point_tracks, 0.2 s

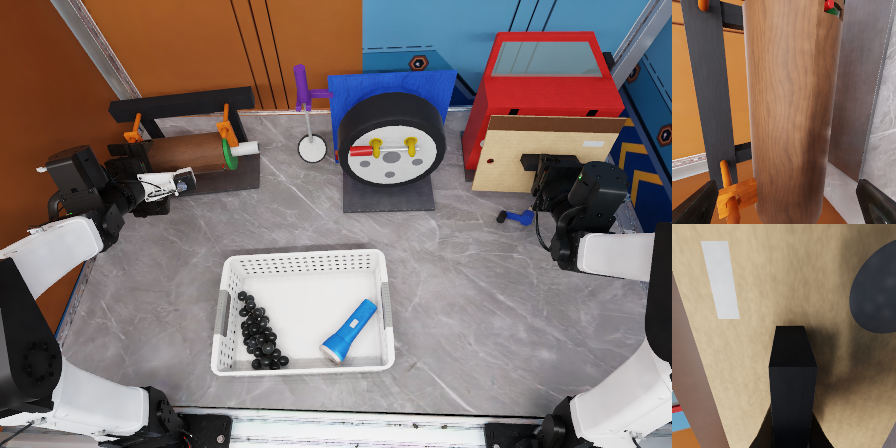R 406 -120 745, 9 -68 73, 2 73 68, 16. L -354 -111 758, 12 -51 85, 11 86 50, 98. Camera 720, -6 -50 -86
0: (565.8, 201.7, 0.658)
1: (548.0, 154.2, 0.733)
2: (541.4, 170.0, 0.758)
10: (120.5, 194.9, 0.655)
11: (166.5, 194.7, 0.787)
12: (146.1, 138.7, 0.728)

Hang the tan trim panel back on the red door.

0: (566.8, 199.3, 0.656)
1: (548.4, 153.4, 0.732)
2: (544.6, 161.9, 0.746)
10: (120.4, 195.0, 0.655)
11: (166.4, 194.8, 0.787)
12: (146.0, 138.8, 0.728)
